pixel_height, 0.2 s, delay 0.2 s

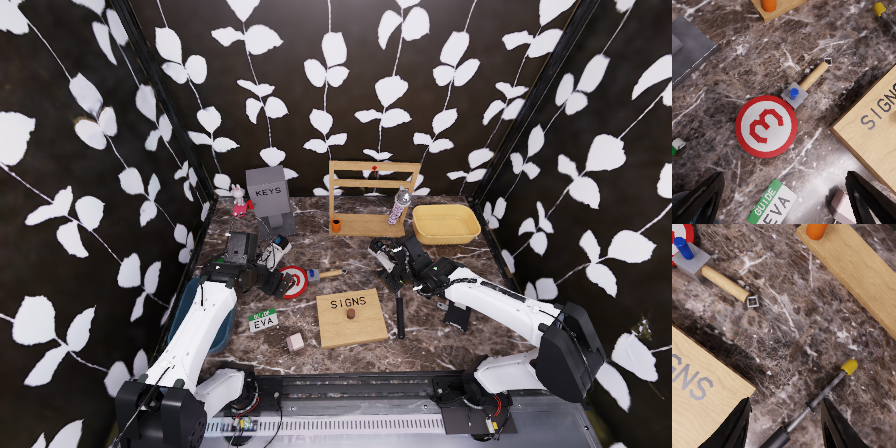R 158 734 431, -31 79 52, 71 -17 68, 50. L -153 703 398, 34 81 47, 83 -2 -56, 94. Camera 873, 1 77 64, 100 -1 0

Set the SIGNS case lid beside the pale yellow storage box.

R369308112442494461499 L278276170500500502500
